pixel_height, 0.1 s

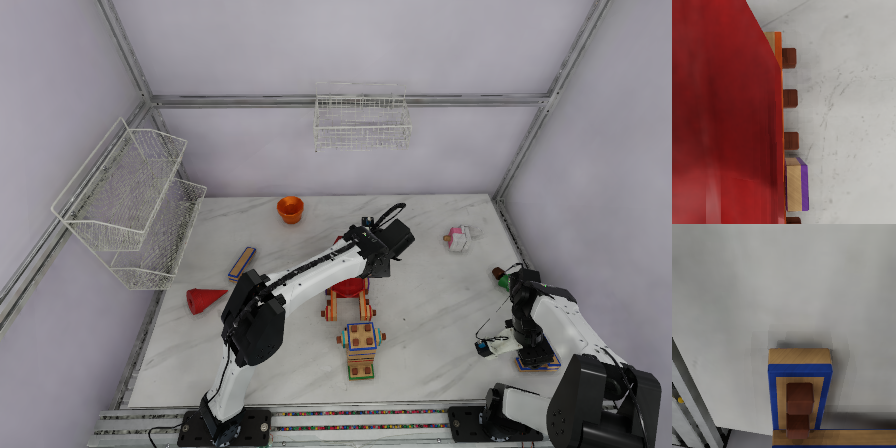R 473 807 270, 37 92 -15, -2 17 99, 55. L 81 725 472, -1 87 50, 100 1 1, 28. Camera 878, 0 76 65, 100 0 0

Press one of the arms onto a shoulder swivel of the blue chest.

R527357050501500500500 L365266152
